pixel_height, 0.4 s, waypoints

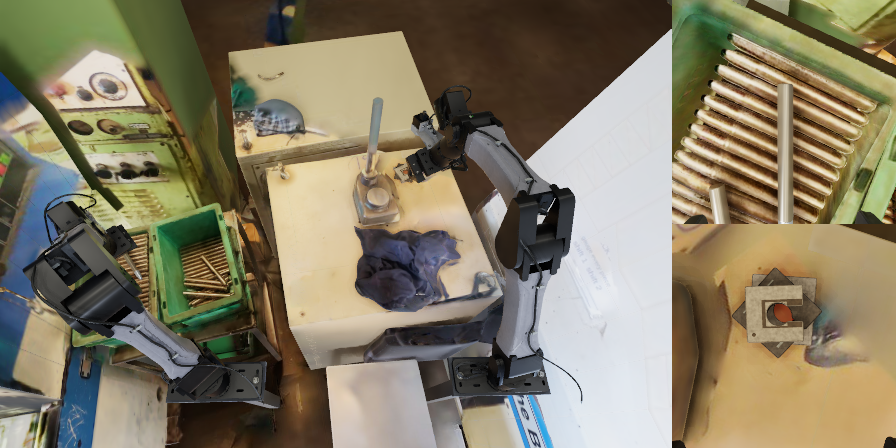R 227 800 582, -16 94 30, 90 1 44, 91. L -571 894 392, -28 91 32, 76 1 66, 69. Camera 908, 0 89 46, 100 1 0

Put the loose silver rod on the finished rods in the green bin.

R427167109500500500501 L108249041504499505523
